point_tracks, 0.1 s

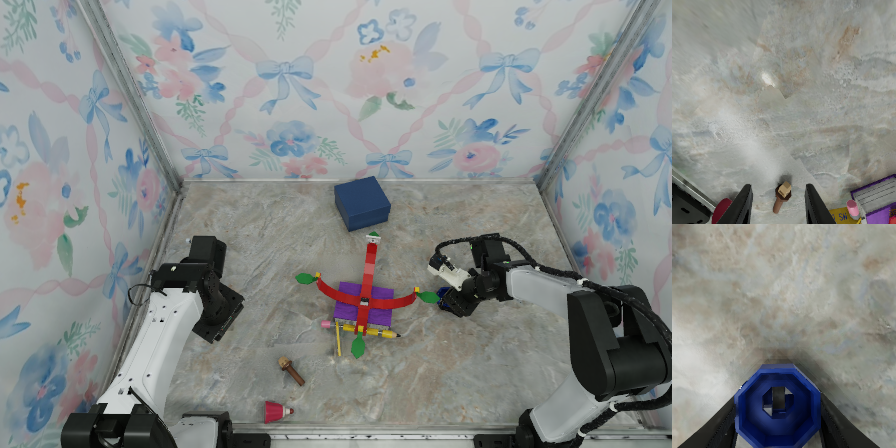R 278 183 956, -31 35 88, 67 -58 46, 54. L -227 205 804, 1 48 88, 52 -75 41, 37. Camera 881, 0 -62 -78
0: (480.0, 288.3, 0.850)
1: (440.8, 308.3, 0.939)
2: (456.9, 288.4, 0.973)
10: (209.4, 305.8, 0.699)
11: (235.1, 311.4, 0.816)
12: (217.6, 335.1, 0.792)

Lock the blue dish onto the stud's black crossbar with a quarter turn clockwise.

0: (483.9, 284.3, 0.833)
1: (444.1, 304.4, 0.923)
2: (459.3, 285.5, 0.955)
10: (209.4, 305.9, 0.699)
11: (235.2, 311.3, 0.816)
12: (217.5, 335.3, 0.792)
